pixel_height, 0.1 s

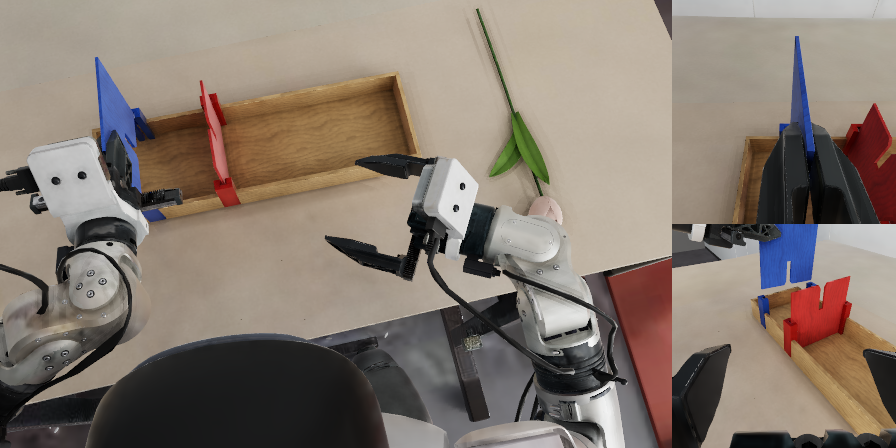R 16 543 184, -93 20 30, 31 1 95, 80. L -215 519 238, -19 31 93, 98 0 20, 3. Camera 682, 0 96 29, 100 0 0

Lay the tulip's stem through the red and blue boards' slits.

R353202139500500500501 L109142160501500500497
